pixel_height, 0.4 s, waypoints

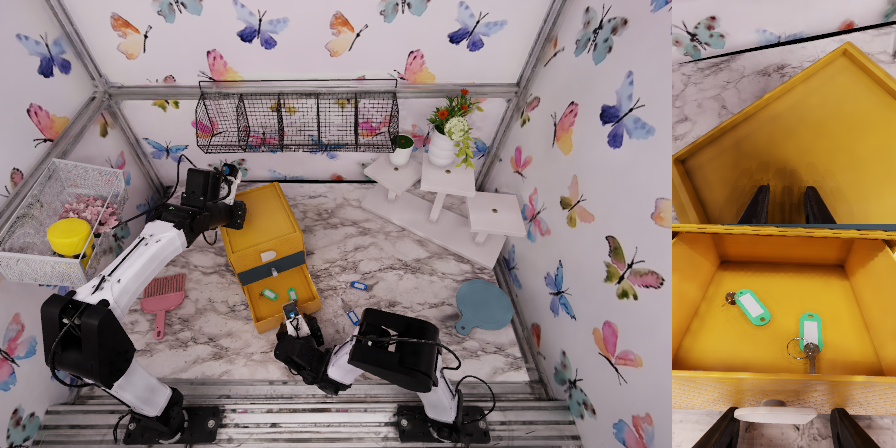R -111 870 351, -35 47 81, 91 -3 41, 57. L -253 657 568, 17 69 71, 97 1 -24, 21. Camera 893, 0 78 62, 100 0 0

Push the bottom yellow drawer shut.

R284300045516501510501 L238220211490500503499
